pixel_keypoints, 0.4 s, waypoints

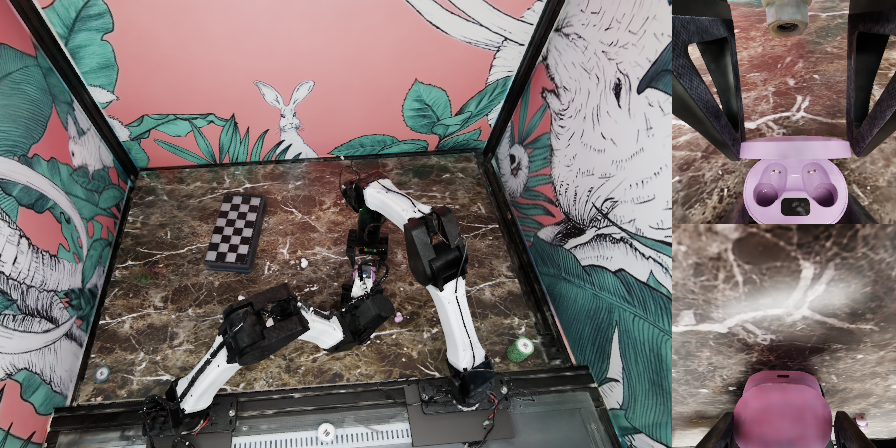R 78 107 1060, -3 81 58, 99 10 -8, 59. L 73 157 1068, 13 -51 85, 99 12 -8, 57. Camera 986, -1 -56 -83

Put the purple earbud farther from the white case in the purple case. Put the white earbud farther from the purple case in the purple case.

R533505497512556499547562498 L523637494545594494510586495
